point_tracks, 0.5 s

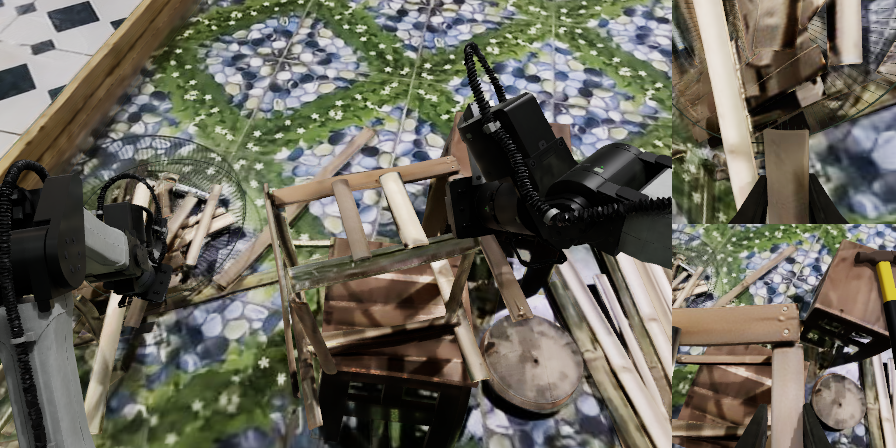R 167 -27 646, -12 -5 99, 98 -17 11, 24. L -359 114 956, -20 26 94, 96 25 13, 28. Camera 961, 0 -59 -80
0: (510.3, 204.1, 0.527)
1: (450.7, 205.5, 0.643)
2: (483.5, 199.9, 0.648)
10: (134.7, 273.6, 0.843)
11: (158.5, 287.4, 0.959)
12: (133.1, 281.4, 0.953)

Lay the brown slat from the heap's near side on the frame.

0: (510.3, 203.9, 0.527)
1: (452.0, 205.3, 0.643)
2: (482.2, 200.1, 0.648)
10: (123.6, 227.0, 0.695)
11: (158.6, 249.8, 0.811)
12: (130.1, 248.6, 0.806)
